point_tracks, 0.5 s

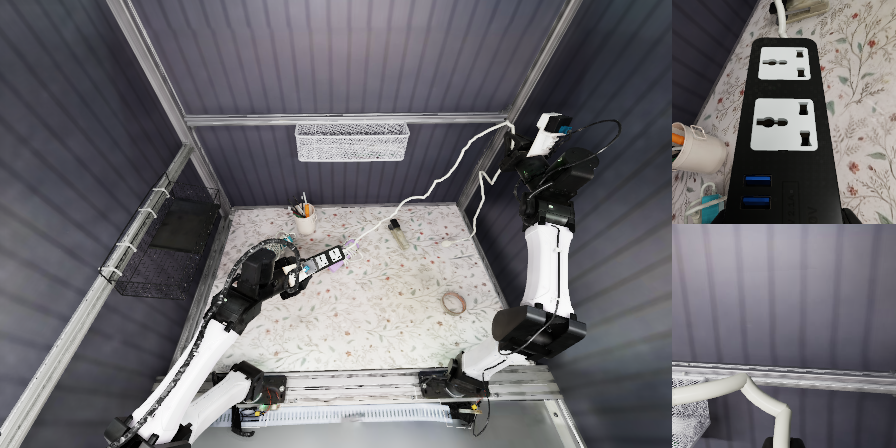R 450 -226 640, -17 -87 47, 99 -13 11, 6. L -92 130 713, 54 -15 83, 41 90 -10, 49. Camera 912, -1 -63 -78
0: (535.5, 172.4, 0.584)
1: (505.7, 137.1, 0.639)
2: (514.9, 136.2, 0.642)
10: (272.6, 284.0, 0.614)
11: (308.9, 280.3, 0.710)
12: (299.3, 258.3, 0.717)

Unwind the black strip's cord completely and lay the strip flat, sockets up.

0: (535.5, 172.4, 0.584)
1: (506.8, 136.9, 0.639)
2: (513.8, 136.3, 0.641)
10: (272.6, 284.0, 0.614)
11: (308.1, 278.6, 0.710)
12: (300.1, 260.0, 0.716)
